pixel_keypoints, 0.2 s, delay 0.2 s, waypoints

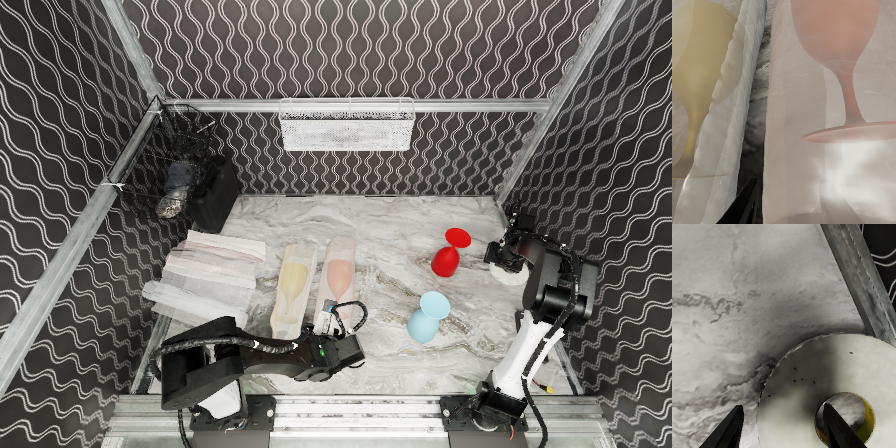R 532 124 1038, 16 30 94, 91 33 -26, 59. L -50 286 874, -9 -17 98, 96 25 13, 42. Camera 908, 0 -63 -78

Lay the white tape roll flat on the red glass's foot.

R673546501647550502674565500 L484690501494657501470650500
